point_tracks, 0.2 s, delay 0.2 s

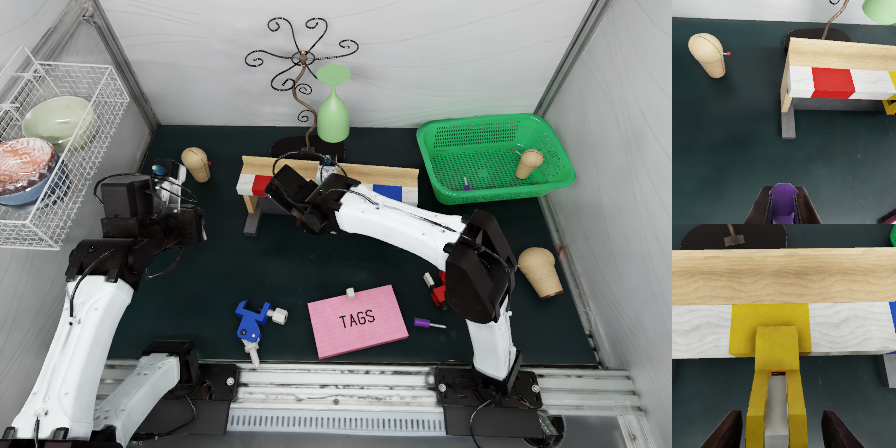R -20 -34 841, 7 -13 99, 99 10 -6, 54. L -273 -18 753, 19 -27 94, 98 4 -18, 15. Camera 861, 0 -54 -84
0: (320.8, 214.1, 0.722)
1: (310.0, 206.5, 0.843)
2: (343.8, 209.8, 0.838)
10: (157.5, 232.9, 0.640)
11: (204.1, 215.3, 0.750)
12: (187.6, 214.6, 0.757)

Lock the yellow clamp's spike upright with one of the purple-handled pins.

0: (318.8, 215.9, 0.728)
1: (308.2, 209.1, 0.849)
2: (342.7, 212.4, 0.844)
10: (157.5, 232.9, 0.640)
11: (200.5, 215.2, 0.752)
12: (191.1, 214.8, 0.755)
